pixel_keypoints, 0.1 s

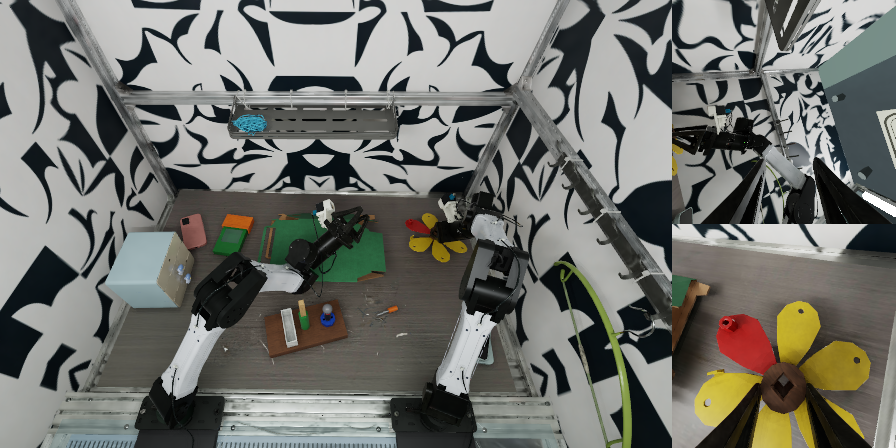R 341 28 1044, -29 11 95, 95 -11 30, 45. L 68 -24 835, 75 -65 -10, -40 -33 -85, 53. Camera 914, 1 -62 -78

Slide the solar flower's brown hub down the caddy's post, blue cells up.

R625501450592501455597502445 L492530500520478496530495504
